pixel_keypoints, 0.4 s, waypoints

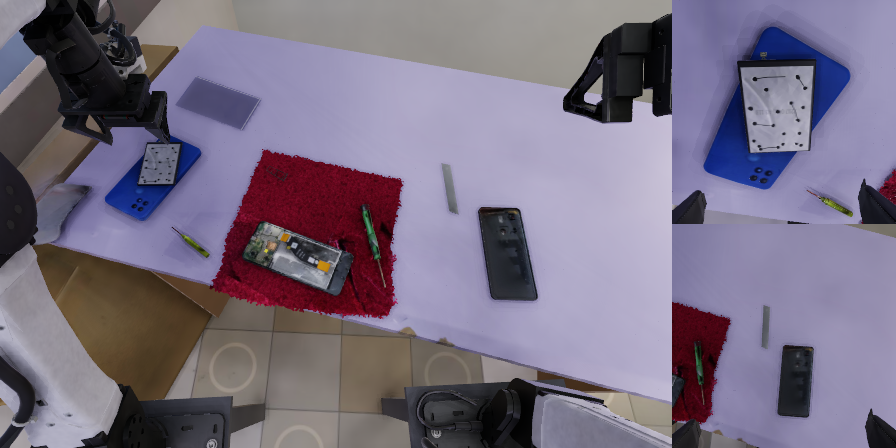R 256 -110 321, -5 -8 100, 100 -4 5, 92. L -301 -132 551, 0 41 91, 100 -1 1, 80. Camera 556, 2 -42 -91

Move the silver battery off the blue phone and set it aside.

L277306598346388579286388577
